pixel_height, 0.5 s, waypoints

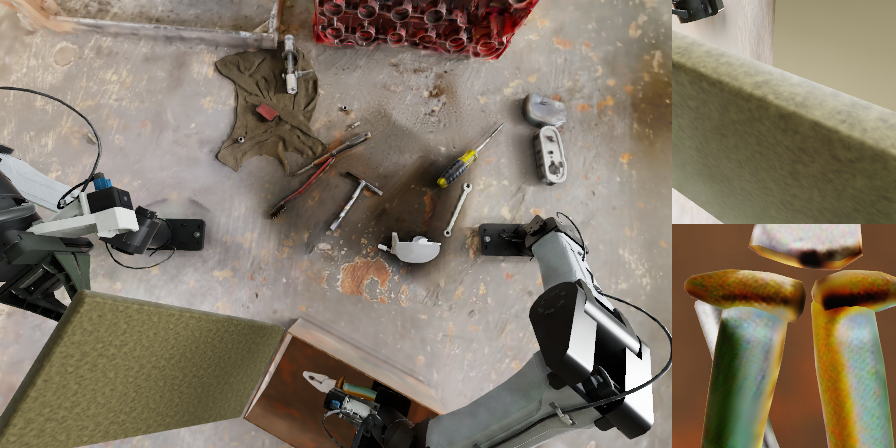R 54 688 -258, -26 96 -5, 38 15 91, 74. L -269 339 -43, 68 6 -73, 4 -100 -4, 0. Camera 715, -2 99 16, 100 2 0

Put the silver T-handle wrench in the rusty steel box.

R366408033499503502501 L081318376500500500500
